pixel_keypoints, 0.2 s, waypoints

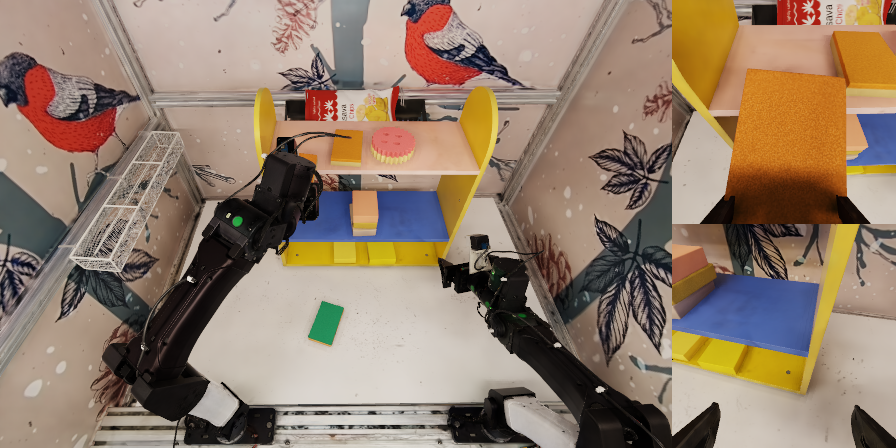R 319 92 847, -20 -45 87, 98 -17 13, 93. L -84 -68 671, 3 -35 93, 100 1 -3, 58. Camera 898, -1 -64 -77

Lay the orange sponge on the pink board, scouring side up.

R648595500600558499642547500 L455423531472397520453397518
